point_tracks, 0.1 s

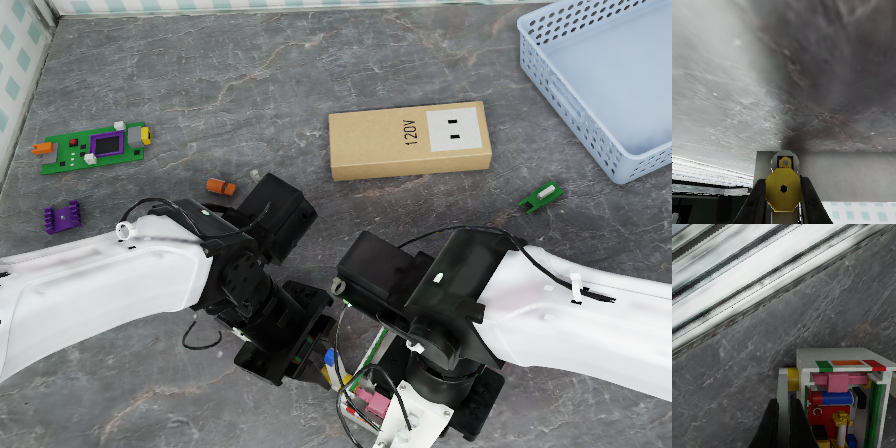R 87 190 623, -5 65 76, -85 -43 32, 8. L -11 155 680, 51 62 60, 51 -78 37, 23. Camera 713, -9 -47 -88
0: (446.3, 358.6, 0.532)
1: (437.3, 426.0, 0.619)
2: (412.1, 411.2, 0.628)
10: (260.4, 308.7, 0.608)
11: (336.2, 351.8, 0.688)
12: (315.6, 386.7, 0.672)

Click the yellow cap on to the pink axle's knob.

0: (446.3, 358.4, 0.532)
1: (433.7, 423.9, 0.620)
2: (415.5, 413.2, 0.626)
10: (261.3, 309.8, 0.611)
11: (335.1, 356.8, 0.688)
12: (319.1, 383.2, 0.677)
